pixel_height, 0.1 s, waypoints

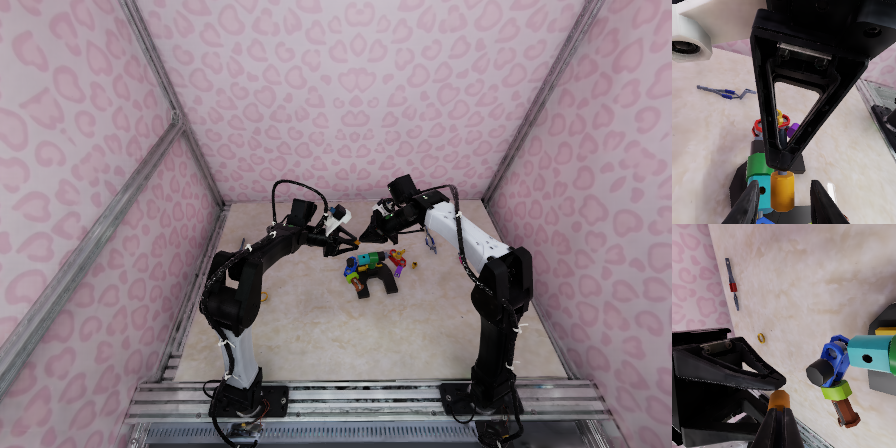R 75 665 521, -72 69 6, 68 72 -12, 5. L 44 679 513, 96 30 0, 7 -23 -97, 35. Camera 872, -1 75 66, 100 1 0

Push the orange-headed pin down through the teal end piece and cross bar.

R364238206501500499495 L354243193502501500499
